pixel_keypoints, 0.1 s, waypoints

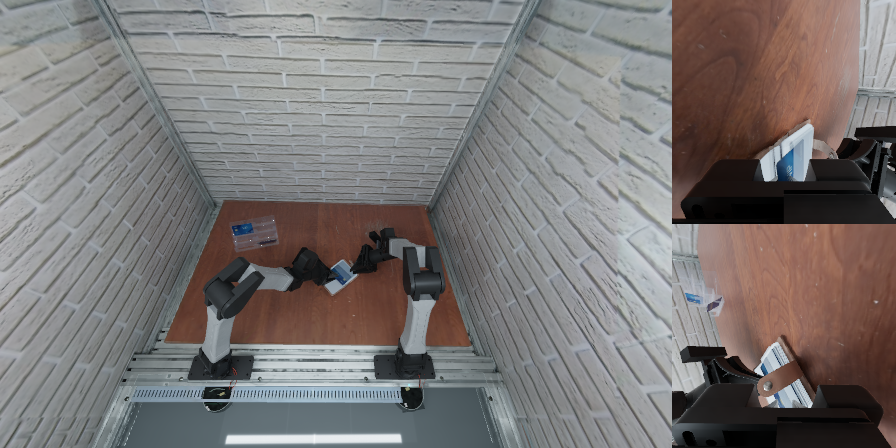R 75 199 991, -78 32 54, 61 58 54, 19. L -2 223 991, 59 4 81, 53 -78 -35, 13. Camera 935, 2 -62 -78

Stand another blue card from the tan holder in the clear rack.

R543562500514567495520575502 L481584497503574495498582496
